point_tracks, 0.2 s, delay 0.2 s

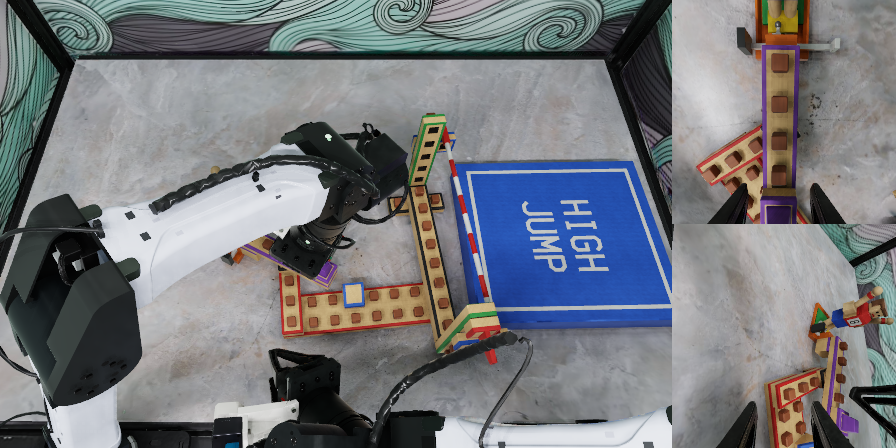R -74 184 592, -58 -27 77, 4 -95 -30, 40. L -49 38 665, -23 33 91, 46 -79 40, 45. Camera 717, 0 -45 -89
0: (331.4, 426.4, 0.499)
1: (277.2, 389.5, 0.601)
2: (277.6, 348.8, 0.583)
10: (317.6, 222.0, 0.556)
11: (312.4, 232.2, 0.678)
12: (290.0, 269.4, 0.652)

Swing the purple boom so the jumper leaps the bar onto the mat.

0: (331.4, 426.4, 0.499)
1: (277.2, 389.6, 0.601)
2: (277.6, 348.7, 0.583)
10: (314.5, 226.0, 0.565)
11: (310.3, 235.2, 0.688)
12: (287.8, 272.3, 0.662)
